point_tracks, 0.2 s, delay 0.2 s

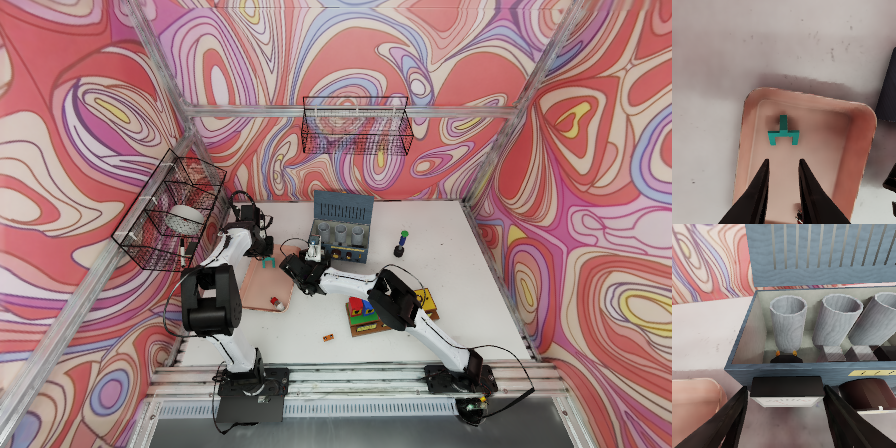R -70 108 974, 13 -45 88, 99 14 -8, 69. L -264 102 934, -2 33 94, 100 -4 4, 25. Camera 886, 0 -64 -77
0: (310.8, 271.5, 0.868)
1: (306.3, 250.5, 0.977)
2: (329.2, 253.9, 0.970)
10: (254.9, 243.1, 0.821)
11: (270.2, 251.4, 0.935)
12: (257.8, 252.0, 0.934)

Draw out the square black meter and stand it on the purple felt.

0: (311.3, 271.6, 0.869)
1: (306.6, 250.7, 0.978)
2: (329.5, 254.0, 0.971)
10: (254.9, 243.1, 0.821)
11: (270.3, 251.4, 0.935)
12: (257.8, 252.0, 0.934)
